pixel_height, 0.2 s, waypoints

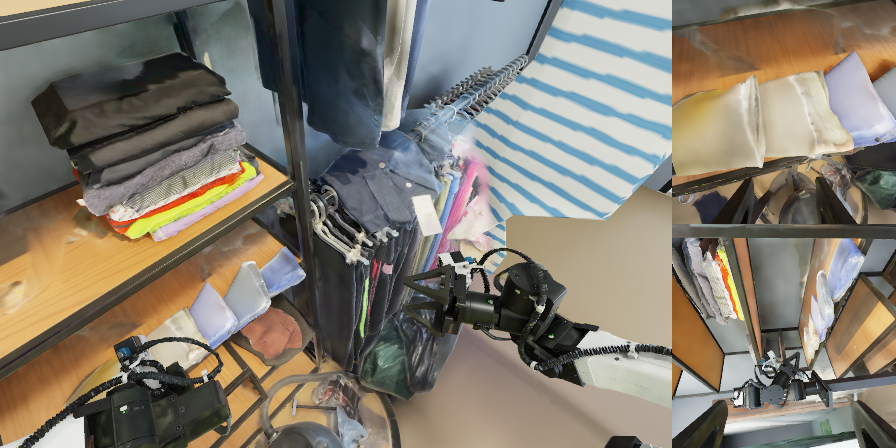R 136 510 275, -94 15 30, 14 99 -6, 90. L -317 606 167, -42 63 65, 84 0 54, 43. Camera 727, 0 75 66, 100 0 0

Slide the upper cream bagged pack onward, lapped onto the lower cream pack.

R410296216500500500501 L168375132504507504521
